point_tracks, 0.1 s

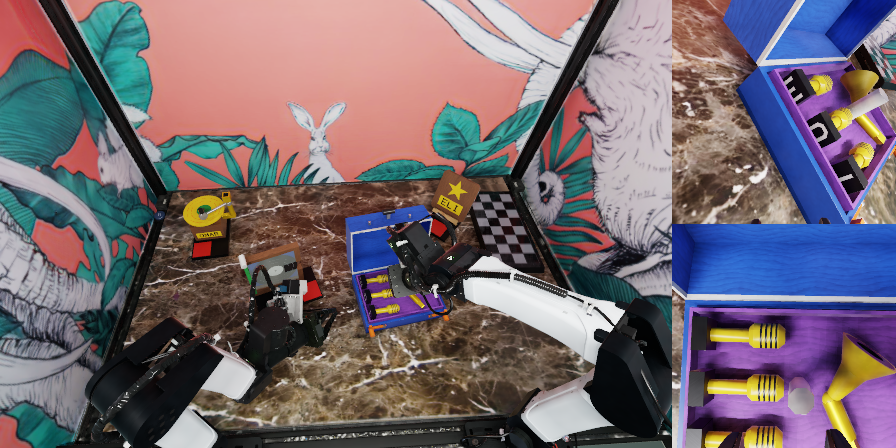R 148 122 794, -12 17 98, 97 -18 15, 34. L -16 204 808, 68 -28 68, 67 -15 -73, 27. Camera 827, -1 -63 -78
0: (420.5, 276.7, 0.677)
1: (390.4, 280.7, 0.790)
2: (413.1, 275.8, 0.798)
10: (288.8, 339.3, 0.726)
11: (335.8, 313.4, 0.791)
12: (322.5, 312.6, 0.825)

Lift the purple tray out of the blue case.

0: (422.0, 279.5, 0.681)
1: (392.8, 283.3, 0.795)
2: (415.6, 278.8, 0.802)
10: (288.8, 339.3, 0.726)
11: (335.7, 313.3, 0.791)
12: (322.6, 312.6, 0.825)
